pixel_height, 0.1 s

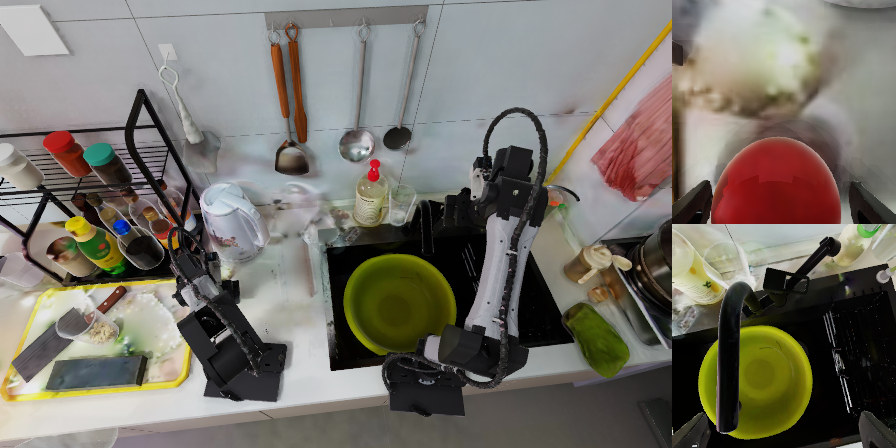R 302 629 444, 5 87 49, 100 0 -10, 93. L -325 939 378, -4 94 34, 99 -1 15, 85. Camera 957, 1 83 56, 100 -1 0

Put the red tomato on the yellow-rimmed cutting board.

R468216328 L221293025502499501501
